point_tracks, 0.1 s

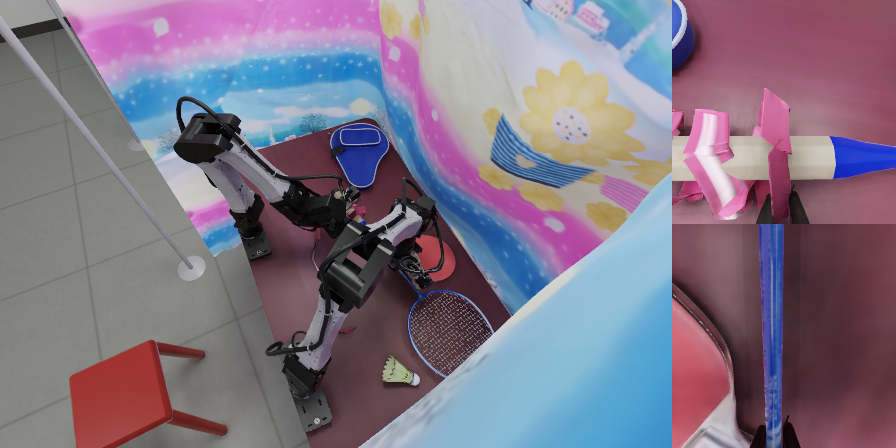R 167 116 1011, 0 57 82, -83 46 -32, 7. L 33 -10 1077, 61 6 79, 54 70 -47, 6. Camera 956, 0 -53 -85
0: (402.5, 243.2, 0.912)
1: (399.6, 263.3, 1.015)
2: (392.0, 268.2, 1.007)
10: (321.3, 217.6, 0.983)
11: (349.8, 223.6, 1.071)
12: (344.8, 217.5, 1.084)

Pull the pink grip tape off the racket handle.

0: (403.8, 229.8, 0.882)
1: (403.8, 253.7, 0.981)
2: (397.9, 257.5, 0.976)
10: (321.2, 212.4, 0.967)
11: (351.8, 220.2, 1.050)
12: (347.2, 215.1, 1.064)
